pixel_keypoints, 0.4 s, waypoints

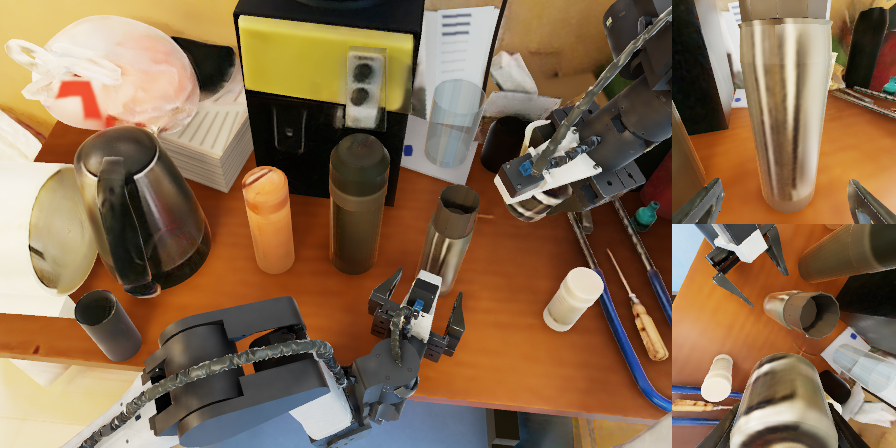R 236 -43 610, -29 39 88, -40 -88 26, 57. L 132 92 773, 42 -71 56, 91 36 -22, 89. Camera 735, 1 -59 -81

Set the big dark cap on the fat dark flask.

R793356457714462475698420455 L563703496629618493554574495
